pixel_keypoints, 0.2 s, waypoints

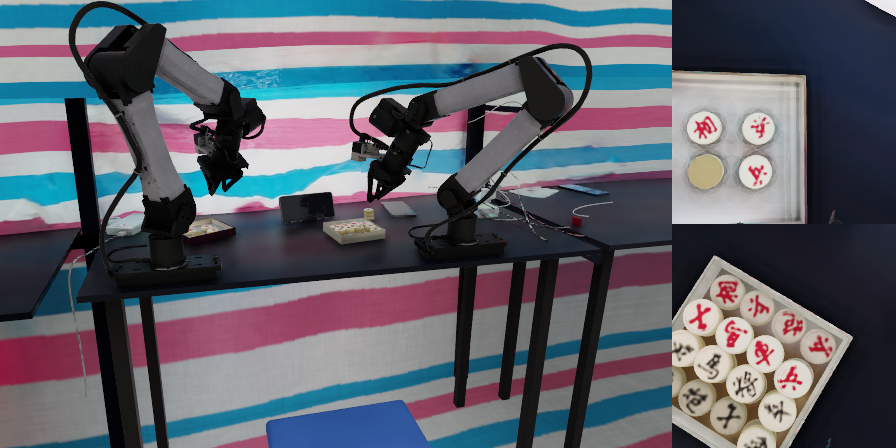R 94 -68 1189, -41 74 53, 58 -23 78, 34. L -282 -84 1176, -30 66 69, 74 -29 61, 31. Camera 377, 0 -96 -29

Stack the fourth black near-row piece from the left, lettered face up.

R567406490538469491547463487 L390390500391445498375451502
